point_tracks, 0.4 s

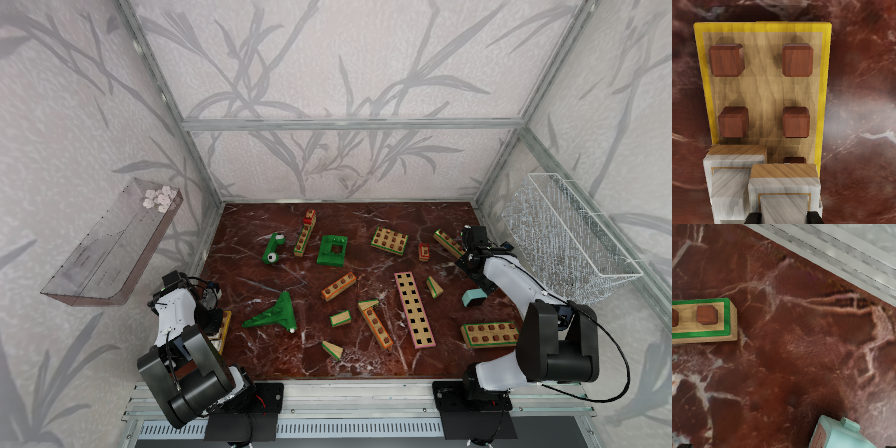R 461 162 872, 50 31 81, 51 65 -56, 84. L -367 315 810, -1 62 78, 100 0 1, 19. Camera 886, -1 -64 -77
0: (477.7, 268.0, 0.775)
1: (467.9, 262.9, 0.901)
2: (494.3, 287.6, 0.843)
10: (196.1, 315.9, 0.716)
11: (218.6, 330.3, 0.810)
12: (205.5, 330.4, 0.810)

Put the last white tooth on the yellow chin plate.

0: (477.7, 268.0, 0.775)
1: (467.9, 262.9, 0.901)
2: (494.1, 287.5, 0.843)
10: (201.8, 319.7, 0.733)
11: (221.0, 335.3, 0.823)
12: (214.4, 335.4, 0.824)
